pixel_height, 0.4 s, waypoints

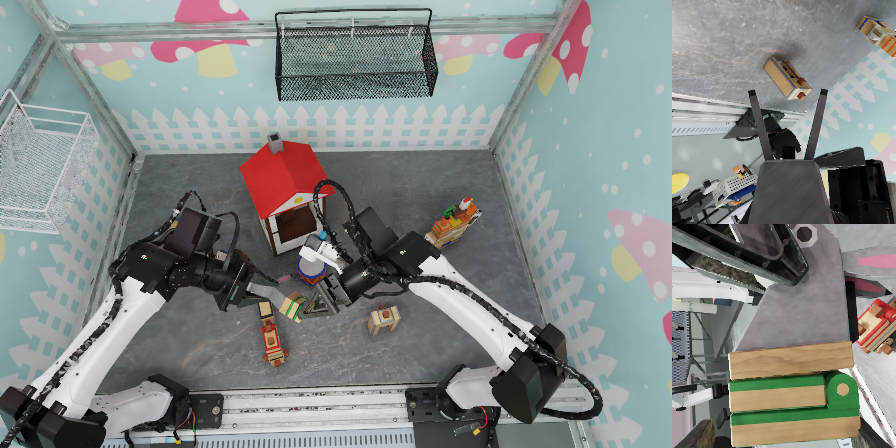R -34 732 249, -79 49 -37, 27 82 50, 78. L -119 738 287, 77 64 1, 45 -55 71, 28. Camera 986, 1 86 51, 100 -2 0

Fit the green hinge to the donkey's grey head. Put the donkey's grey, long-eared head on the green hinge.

R328293282499499496501 L265290244502499501472
